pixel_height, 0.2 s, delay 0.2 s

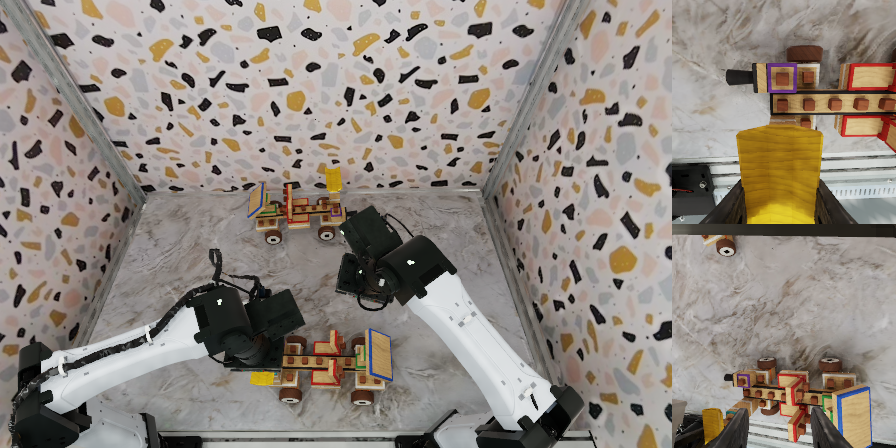R 14 628 368, -30 87 40, 93 36 -9, 45. L -161 727 258, 3 99 14, 100 -2 -4, 43. Camera 907, -2 77 63, 100 3 0

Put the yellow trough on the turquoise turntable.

R353283279500500500501 L266358178499499500457
